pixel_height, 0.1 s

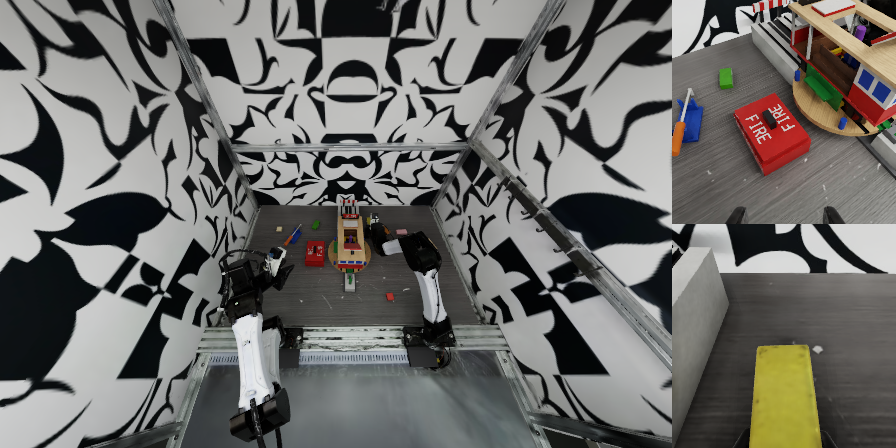R 208 879 684, -6 42 91, 100 0 7, 28. L -180 663 326, 48 46 75, 84 0 -54, 36. Camera 904, 1 78 62, 100 -1 0

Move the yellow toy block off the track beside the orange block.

R370227015499499500472 L288265242500500500501
